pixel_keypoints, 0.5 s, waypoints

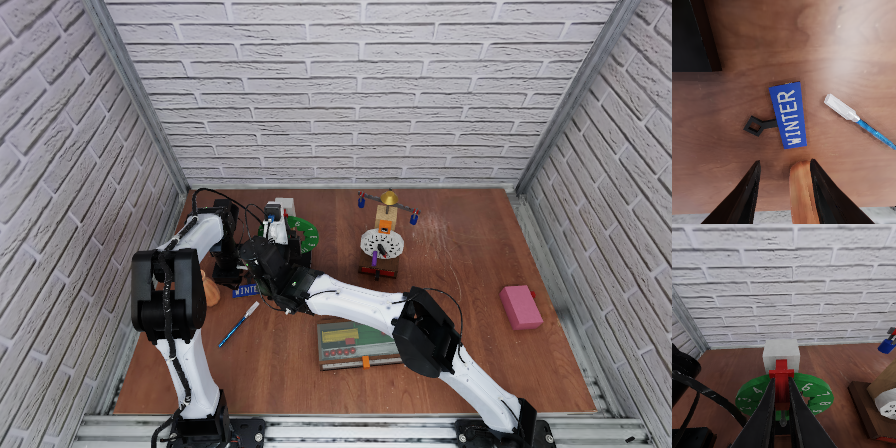R -130 -4 845, 1 -70 72, 100 1 0, 13. L -270 146 955, -1 63 78, 0 78 -63, 50. Camera 896, 0 -62 -79

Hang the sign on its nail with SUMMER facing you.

R440555500443497500450498500 L395560521405609523404581516
